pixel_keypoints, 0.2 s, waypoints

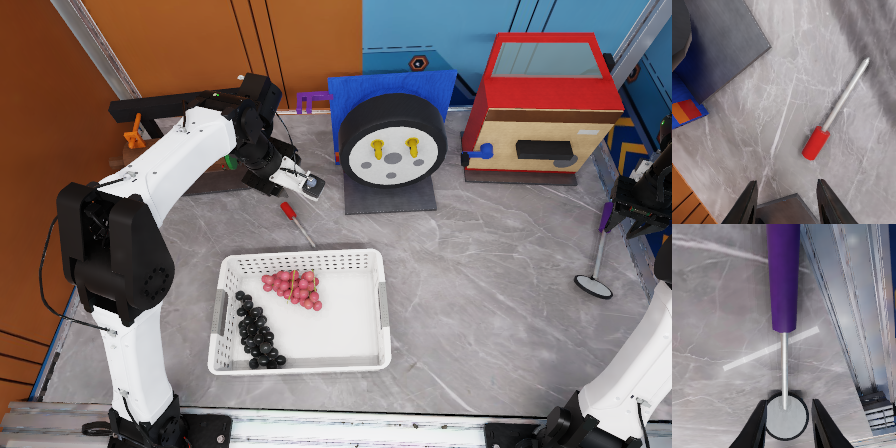R 525 10 708, 1 63 77, 87 38 -32, 34. L -95 -79 769, 29 32 90, -49 86 -15, 43. Camera 720, -6 -50 -86

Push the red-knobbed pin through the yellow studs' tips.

R824439500768501499796516501 L425414526434475522452445527
